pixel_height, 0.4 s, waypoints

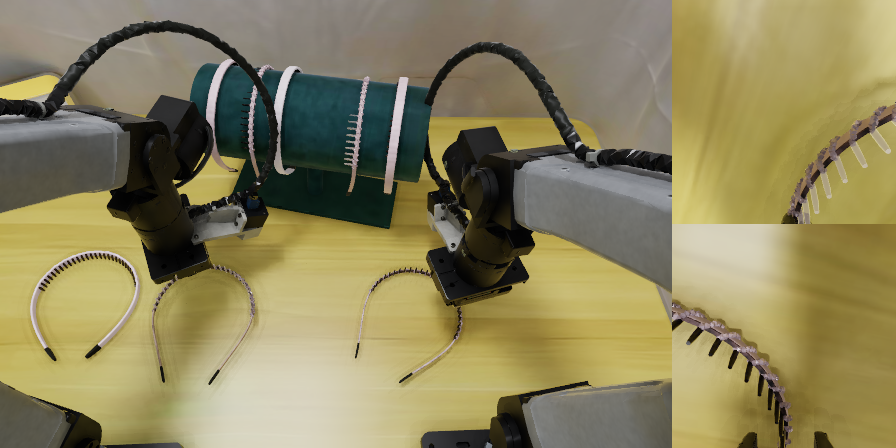R 171 569 260, 0 100 2, 96 -1 28, 26. L -181 562 293, 1 100 3, 40 2 -92, 3. Camera 592, 2 84 54, 100 -2 0

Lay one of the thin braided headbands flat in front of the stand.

R459299010499500500499 L189276015498498502497
